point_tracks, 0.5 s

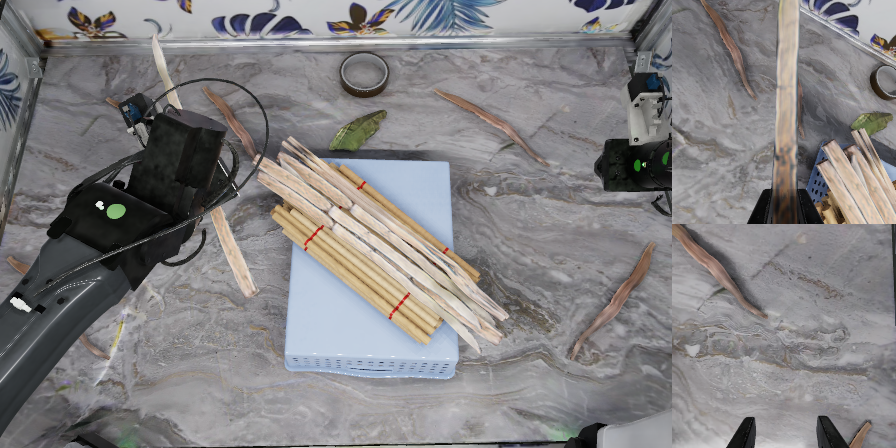R 394 -81 783, 0 -7 100, 100 -1 0, 37. L -174 -64 705, -6 -32 95, 88 -46 -9, 15. Camera 838, -1 -41 -91
0: (665.3, 163.6, 0.663)
1: (594.8, 167.0, 0.783)
2: (635.1, 166.5, 0.783)
10: (180.0, 199.3, 0.591)
11: (211.0, 166.8, 0.703)
12: (187.2, 179.7, 0.706)

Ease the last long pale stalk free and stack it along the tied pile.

0: (665.2, 163.5, 0.663)
1: (594.8, 167.0, 0.783)
2: (634.9, 166.5, 0.783)
10: (244.2, 209.5, 0.579)
11: (248.2, 177.9, 0.690)
12: (235.9, 188.1, 0.692)
